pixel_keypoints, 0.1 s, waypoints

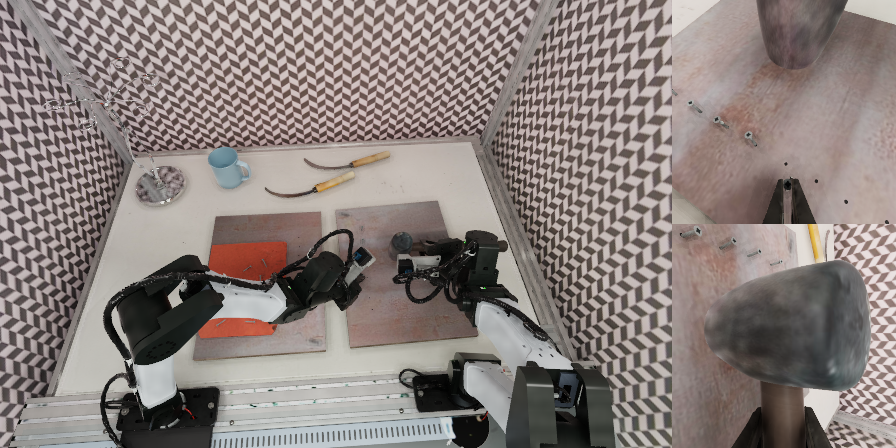R 211 56 843, -36 -34 87, 0 -93 -37, 24. L 58 132 863, 67 -8 74, 57 70 -44, 5. Camera 847, -1 -54 -84

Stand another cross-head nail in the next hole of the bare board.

R620569500587540494588529505 L490594498526582499522575495
